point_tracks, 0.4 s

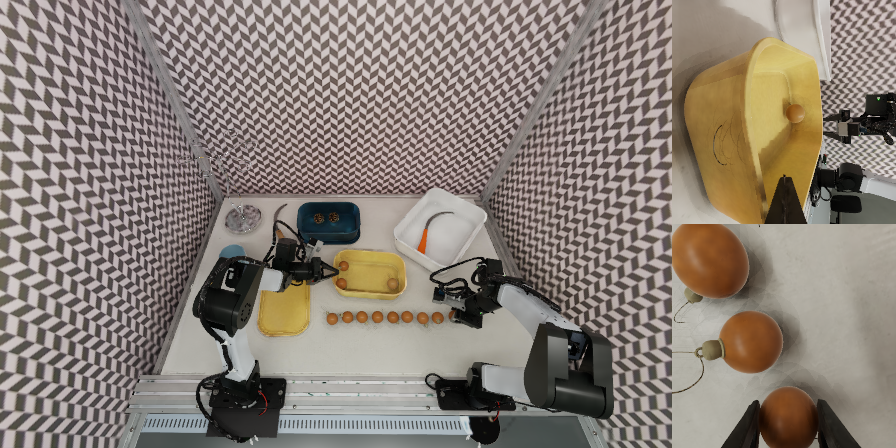R 370 284 857, -23 52 82, 35 -74 57, 36. L -3 158 907, 94 8 34, 34 -45 -83, 0. Camera 882, 0 -63 -78
0: (480.1, 303.9, 0.759)
1: (453.8, 323.3, 0.841)
2: (455.5, 306.8, 0.873)
10: (299.5, 271.3, 0.867)
11: (336.2, 271.0, 0.899)
12: (334.2, 272.8, 0.916)

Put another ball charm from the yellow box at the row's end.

0: (478.9, 305.1, 0.761)
1: (452.2, 324.0, 0.843)
2: (453.8, 309.0, 0.873)
10: (299.1, 272.9, 0.870)
11: (335.4, 273.1, 0.905)
12: (333.2, 275.0, 0.921)
